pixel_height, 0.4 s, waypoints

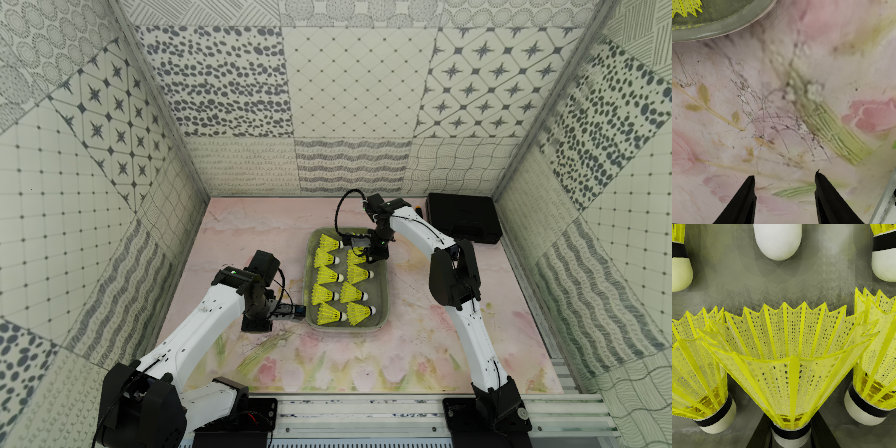R 115 846 548, -22 98 -2, 4 3 100, 24. L -186 770 305, 0 99 11, -1 11 -99, 41. Camera 878, 0 77 63, 100 0 0

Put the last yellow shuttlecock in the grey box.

R365258033505496509495 L265320108500500500501
